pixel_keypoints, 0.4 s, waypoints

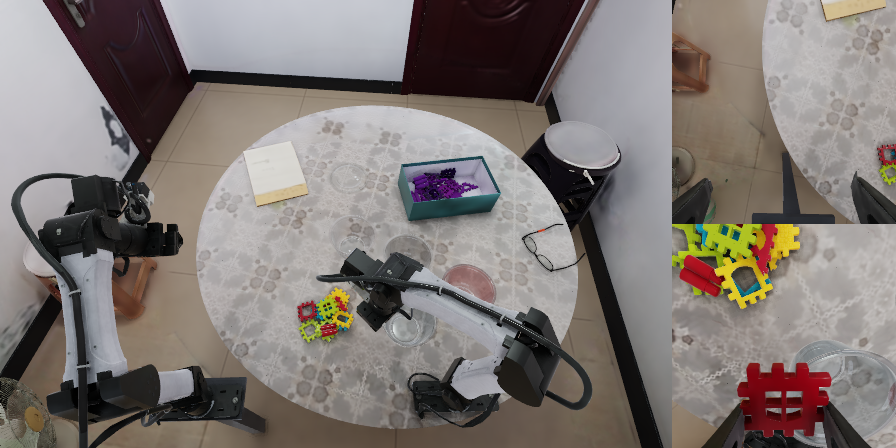R 100 216 861, -1 48 88, 72 -60 34, 50. L -387 40 777, 2 10 99, 100 -6 -1, 92. Camera 980, -2 -56 -83

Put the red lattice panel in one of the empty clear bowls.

R576608507558647502569617505 L289523500348526500297530500
